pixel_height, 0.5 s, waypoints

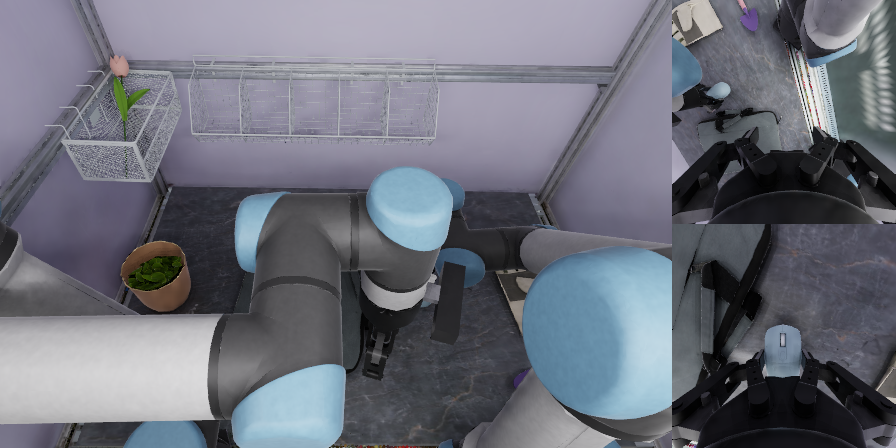R 208 800 503, 0 100 -1, 91 0 41, 52. L 79 542 241, 2 100 0, -28 1 -96, 85. Camera 862, 2 77 64, 100 -3 0

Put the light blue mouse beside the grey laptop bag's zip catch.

R414284046500500500460 L381339320
